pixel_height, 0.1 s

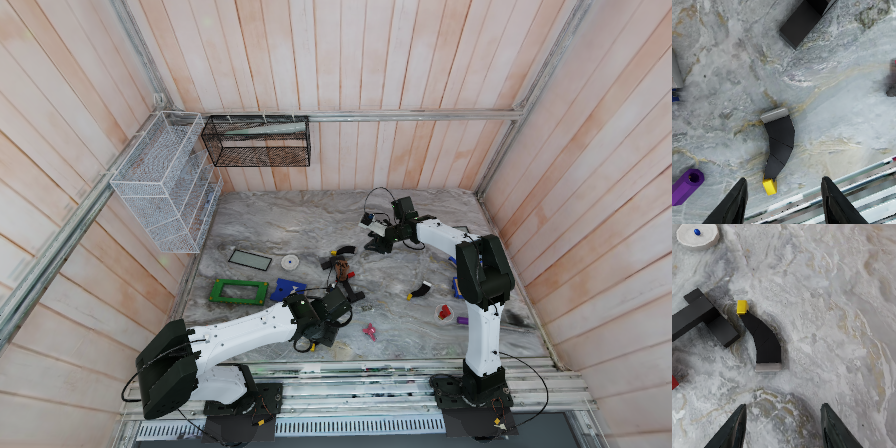R 113 812 579, -65 71 26, 32 -5 95, 51. L -41 807 269, 12 97 23, 92 -2 -39, 53. Camera 880, 0 78 63, 100 0 0

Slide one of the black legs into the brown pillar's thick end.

R366246051495497500501 L321332061500498504499
